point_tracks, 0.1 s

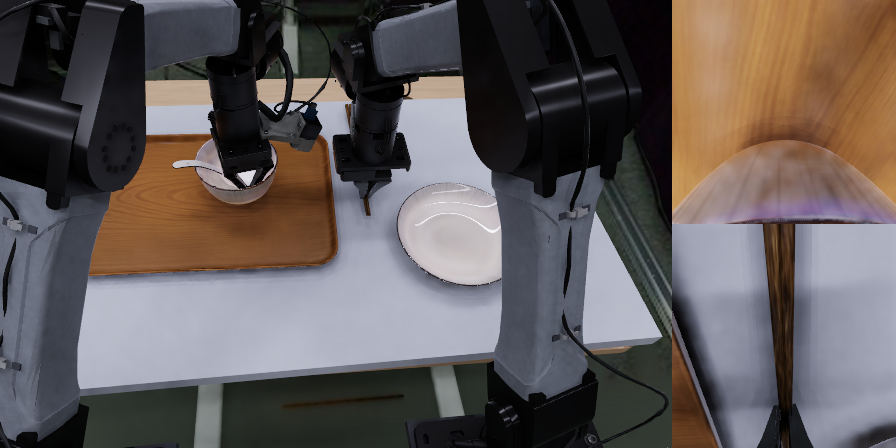R 44 -50 722, -5 59 80, 99 -5 10, 7. L -136 -71 705, -6 63 78, 34 74 -57, 51. Camera 564, 5 -59 -80
0: (374.2, 132.1, 0.625)
1: (356.3, 191.5, 0.720)
2: (373.7, 190.7, 0.723)
10: (236.5, 111.1, 0.612)
11: (250.7, 193.4, 0.684)
12: (239.6, 160.7, 0.725)

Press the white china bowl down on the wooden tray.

0: (373.9, 132.1, 0.625)
1: (358.4, 191.3, 0.721)
2: (371.4, 190.7, 0.723)
10: (236.5, 111.1, 0.612)
11: (250.7, 193.4, 0.684)
12: (239.6, 160.6, 0.725)
